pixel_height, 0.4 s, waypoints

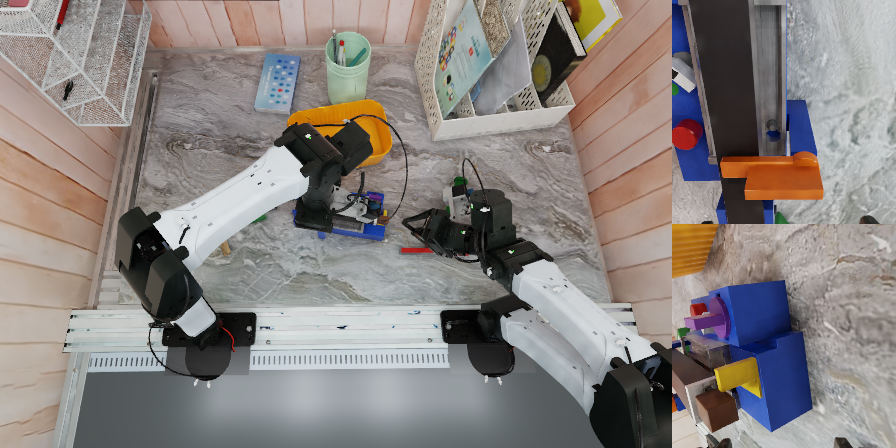R 160 741 227, -70 61 37, 56 79 -24, 45. L -38 673 237, -1 100 0, -18 0 -98, 62. Camera 808, -1 95 30, 100 1 0

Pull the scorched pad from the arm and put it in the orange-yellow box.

R410225075506498503501 L320213135500500500501
